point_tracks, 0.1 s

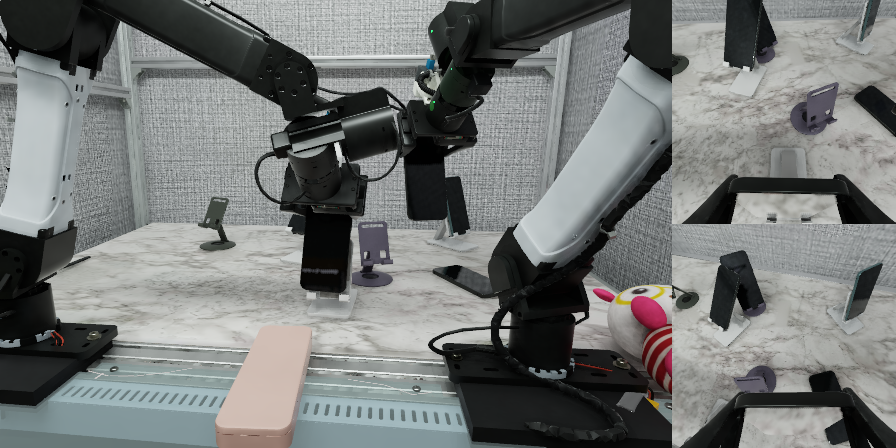R 150 -126 712, -16 42 89, 98 -3 19, 73. L -10 -20 639, 12 41 90, 99 7 -16, 73. Camera 276, 0 -98 -22
0: (452.0, 102.6, 0.605)
1: (397.6, 150.4, 0.703)
2: (448.9, 150.5, 0.720)
10: (316.8, 169.6, 0.531)
11: (359.5, 212.7, 0.632)
12: (299.9, 209.0, 0.647)

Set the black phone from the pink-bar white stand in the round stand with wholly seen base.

0: (452.0, 102.6, 0.605)
1: (400.4, 150.4, 0.704)
2: (446.1, 150.4, 0.720)
10: (318.7, 175.4, 0.530)
11: (359.1, 220.0, 0.629)
12: (306.2, 217.8, 0.643)
